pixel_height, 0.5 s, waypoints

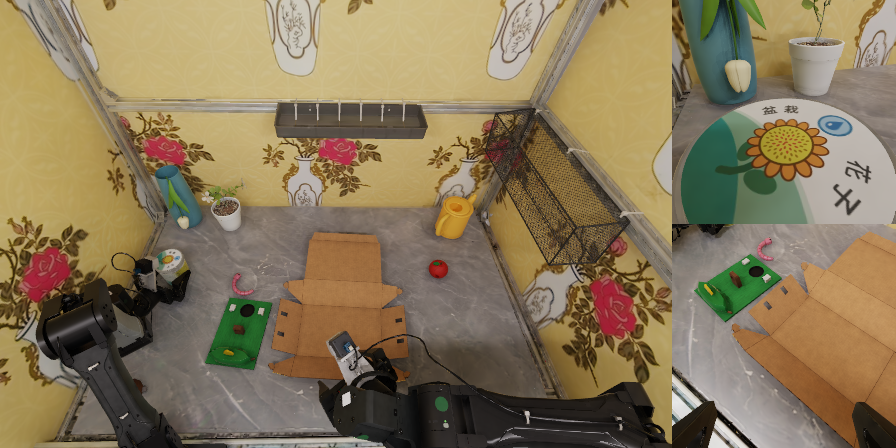R 22 638 191, -46 65 61, 80 -1 60, 88. L -471 805 521, 28 14 95, 96 1 -29, 87. Camera 845, 1 75 66, 100 -1 0

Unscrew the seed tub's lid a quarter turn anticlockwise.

R333360196501499501501 L174269040500499500501
